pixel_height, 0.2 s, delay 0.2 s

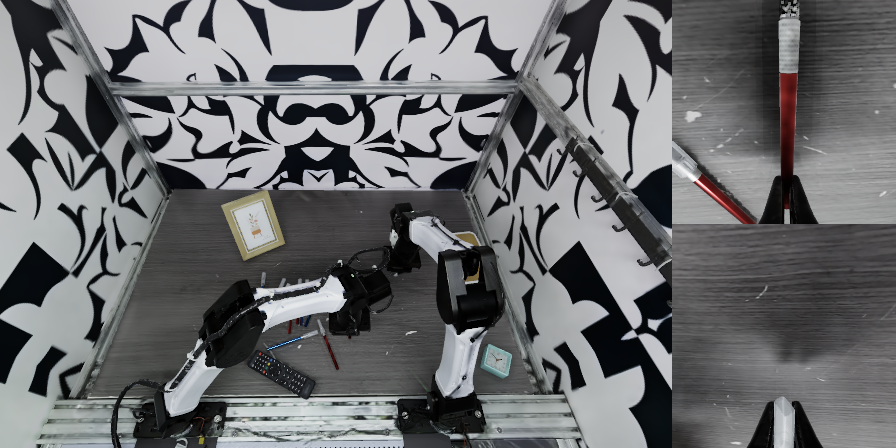R 185 839 494, -8 100 3, 100 8 1, 11. L 46 855 318, 5 100 -1, 100 -5 0, 7. Camera 885, 1 78 63, 100 -1 0

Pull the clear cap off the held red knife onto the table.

R402276030495499492490 L347333014501498507493
